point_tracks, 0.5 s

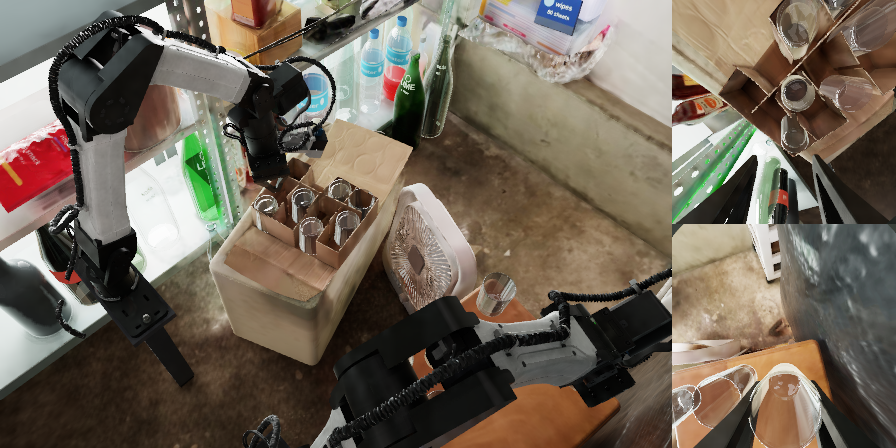R 368 205 785, 45 32 83, 39 77 -50, 50. L -123 -94 1058, 7 52 85, 25 82 -52, 57. Camera 960, 0 -56 -83
0: (586.0, 357.2, 0.685)
1: (576.8, 345.3, 0.803)
2: (607.1, 389.0, 0.768)
10: (261.0, 134.9, 0.956)
11: (276.2, 191.1, 1.038)
12: (268.9, 160.5, 1.078)

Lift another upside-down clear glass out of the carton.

0: (579.3, 365.2, 0.703)
1: (583.2, 364.7, 0.808)
2: (594.2, 380.8, 0.795)
10: (258.5, 152.7, 0.980)
11: (267.7, 209.0, 1.058)
12: (262.0, 179.2, 1.100)
